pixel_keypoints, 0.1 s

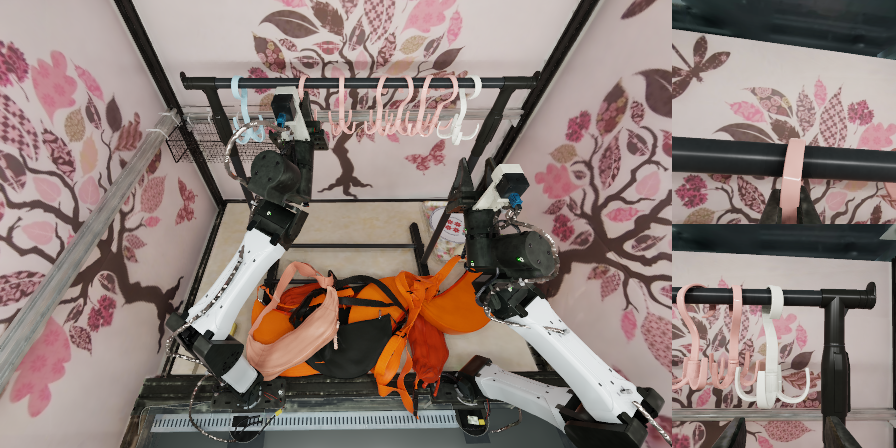R 267 -112 515, 1 -98 18, 100 0 -3, 43. L -63 -237 519, 5 -99 13, 99 3 -13, 10. Camera 906, 0 -63 -78

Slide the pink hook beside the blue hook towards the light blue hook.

R645505500623413500654413500 L460407503472318508460318506
